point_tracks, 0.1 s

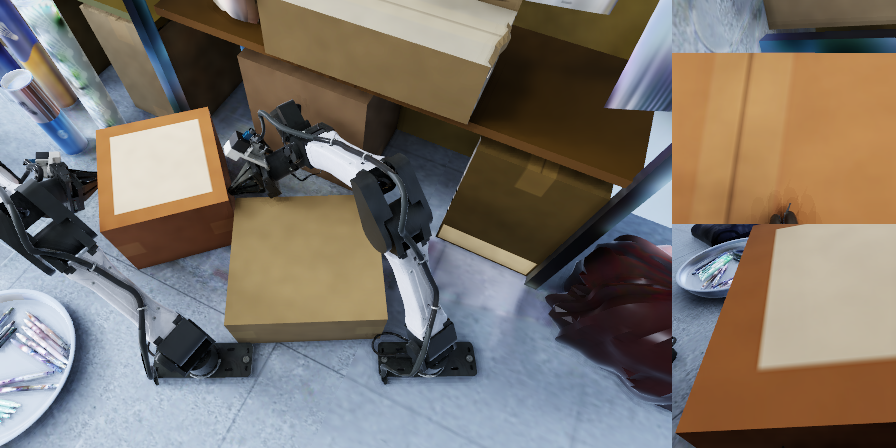R -215 -72 873, -88 46 10, -31 -73 60, 0. L -525 -106 927, 62 -42 67, 31 -65 -69, 0. Camera 890, 1 -49 -87
0: (283.7, 163.0, 0.861)
1: (235.3, 193.1, 0.867)
2: (233.7, 186.6, 0.879)
10: (44.6, 196.6, 0.847)
11: (102.2, 173.4, 0.920)
12: (103.0, 179.9, 0.934)

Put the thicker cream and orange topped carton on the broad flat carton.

0: (284.3, 161.5, 0.864)
1: (235.7, 191.2, 0.869)
2: (234.0, 184.7, 0.881)
10: (40.5, 194.8, 0.838)
11: (98.9, 172.1, 0.913)
12: (99.3, 178.4, 0.927)
